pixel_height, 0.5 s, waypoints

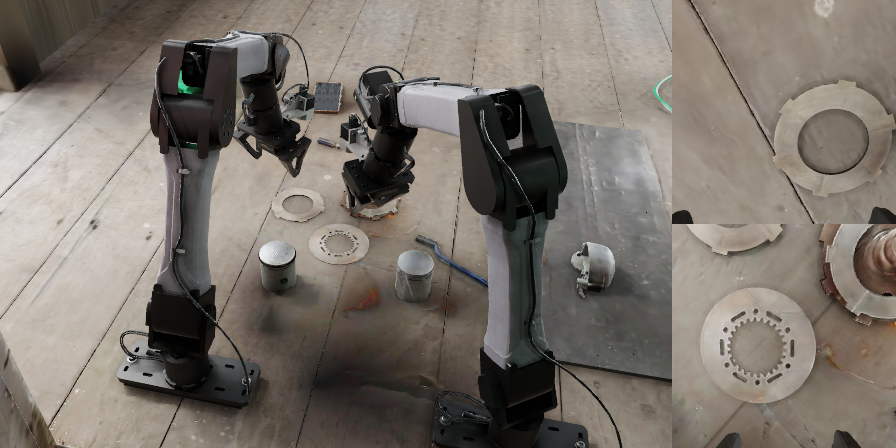R 55 691 851, -21 95 24, 88 7 47, 47. L -109 704 993, 11 98 15, 78 0 -62, 91. Camera 787, 0 66 76, 100 0 0

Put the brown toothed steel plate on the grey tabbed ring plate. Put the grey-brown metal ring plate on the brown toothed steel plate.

R364206081506497494499 L274162080497500501501
